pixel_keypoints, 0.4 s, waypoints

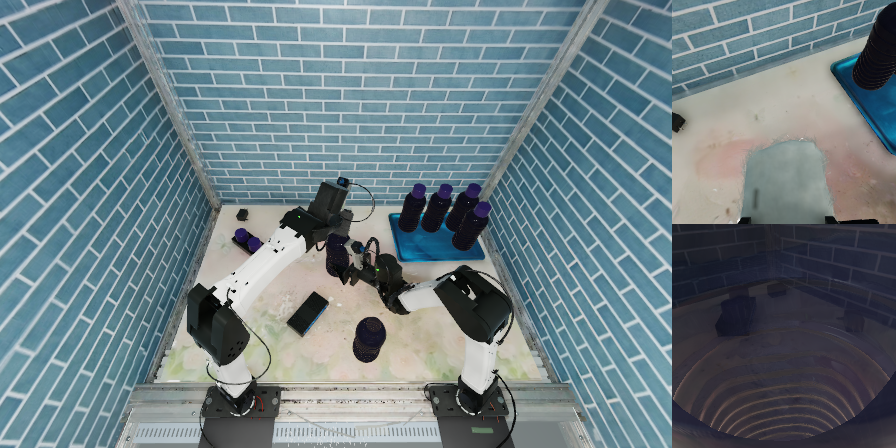R 13 110 896, -78 -38 50, 62 -59 52, 73. L 13 -23 801, 28 -15 95, 93 30 -22, 34. Camera 882, 2 -65 -76

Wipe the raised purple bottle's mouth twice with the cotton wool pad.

R535576499499558510508543486 L486526439504515453497512444
